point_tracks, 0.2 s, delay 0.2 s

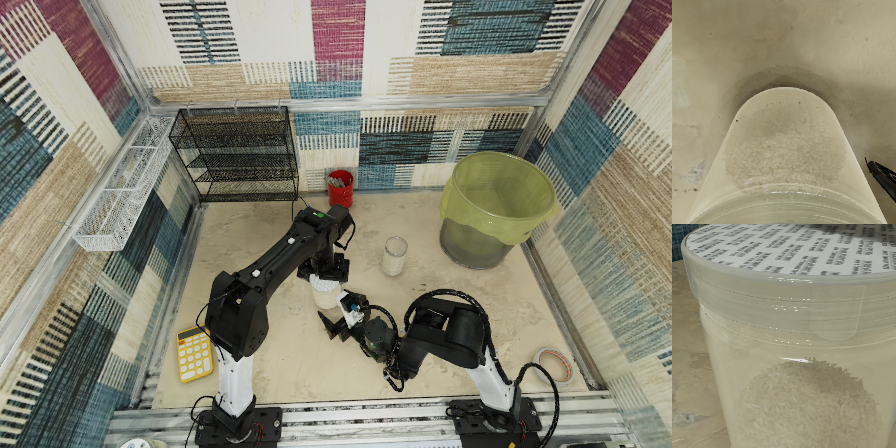R -4 224 900, -65 -50 58, 75 -53 38, 94. L -30 149 871, 3 61 79, 99 9 -11, 83. Camera 905, -2 -62 -78
0: (364.6, 333.8, 0.831)
1: (318.9, 317.1, 0.878)
2: (349.7, 291.5, 0.922)
10: (321.9, 255.5, 0.776)
11: (344.0, 281.2, 0.865)
12: (306.3, 277.2, 0.877)

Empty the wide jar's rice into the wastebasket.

0: (350.7, 326.1, 0.854)
1: (309.3, 302.8, 0.900)
2: (343.0, 282.1, 0.937)
10: (318.5, 250.5, 0.777)
11: (333.0, 276.4, 0.868)
12: (310.2, 273.7, 0.875)
